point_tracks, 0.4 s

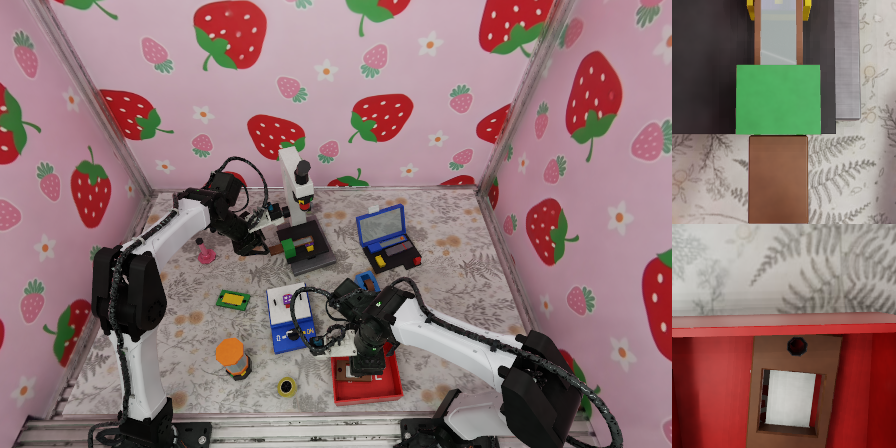R 46 298 790, -19 65 74, -8 -76 65, 60. L -195 55 954, 47 43 77, 36 71 -61, 43. Camera 884, -1 -64 -77
0: (371.3, 336.6, 0.701)
1: (359.2, 377.8, 0.764)
2: (355.0, 341.6, 0.816)
10: (231.5, 225.7, 0.861)
11: (265.6, 253.8, 0.935)
12: (260.1, 236.1, 0.973)

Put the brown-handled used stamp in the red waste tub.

0: (371.4, 336.5, 0.701)
1: (359.2, 377.9, 0.764)
2: (355.0, 341.5, 0.816)
10: (240.0, 229.5, 0.879)
11: (272.8, 256.6, 0.953)
12: (267.0, 239.0, 0.991)
